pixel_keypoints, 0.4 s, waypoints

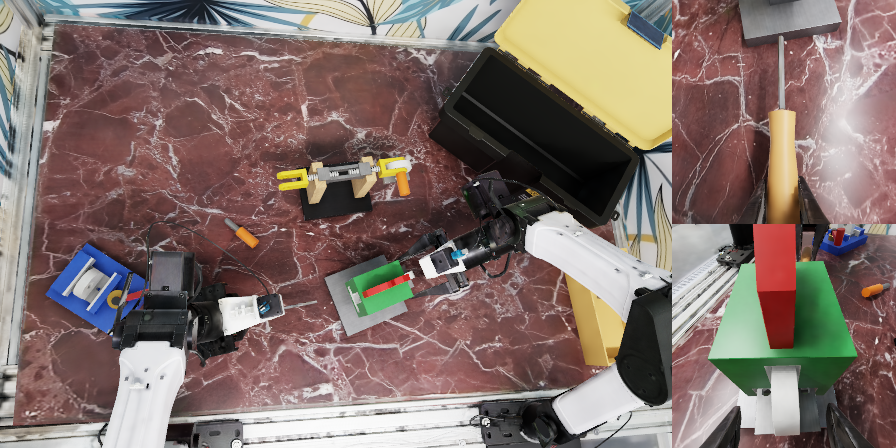R 123 91 817, -87 43 24, -39 -90 19, 59. L -147 150 783, 42 9 90, 21 96 -19, 21. Camera 857, 17 -24 -96

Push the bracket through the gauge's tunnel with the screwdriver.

R637537501582615497561546499 L362655545414657537413638532
